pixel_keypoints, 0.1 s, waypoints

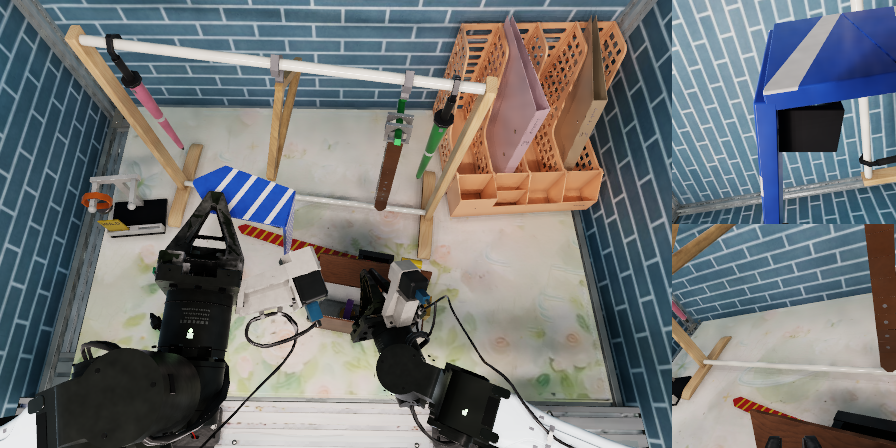R 51 83 660, -31 -78 55, 91 -7 40, 10. L -117 -19 405, 4 -94 34, -24 33 91, 3. Camera 922, 0 -38 -92

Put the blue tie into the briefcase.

R563681491526576494541572491 L421679492430490486431480496
